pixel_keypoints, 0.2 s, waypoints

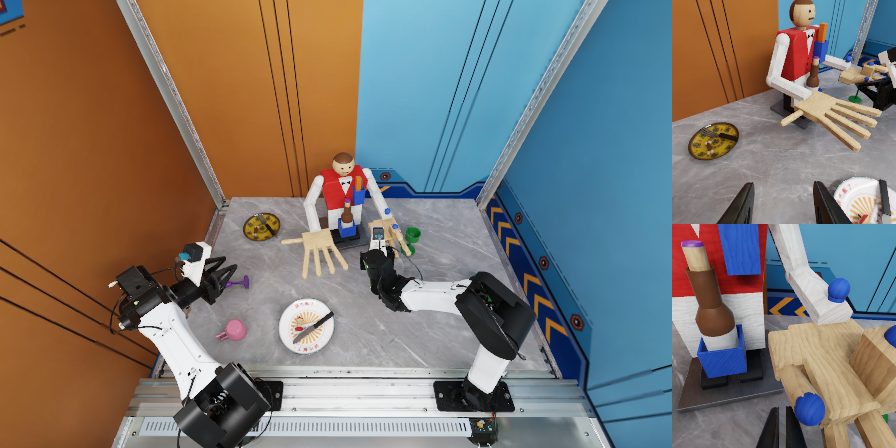R 125 63 900, 2 -58 82, 100 -3 -4, 6. L -276 103 698, 55 -45 70, 82 44 -37, 41. Camera 885, -1 -64 -77

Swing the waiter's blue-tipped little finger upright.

R543558483537518480542518481 L348605500401570498383551502
